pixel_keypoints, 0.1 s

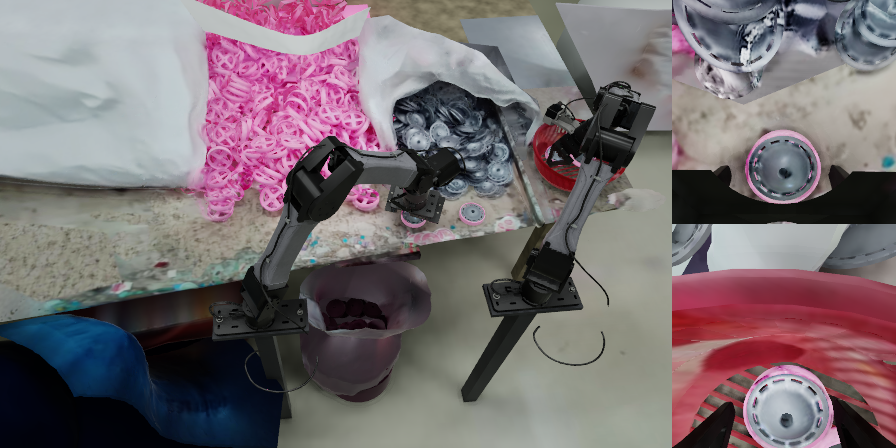R 609 -192 1424, -27 34 90, 75 -52 42, 79. L 194 -32 1299, 10 29 95, 95 25 -18, 84. Camera 1064, 0 -58 -81

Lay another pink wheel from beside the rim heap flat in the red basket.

R764332455720380460739357458 L579451489599485489554468490
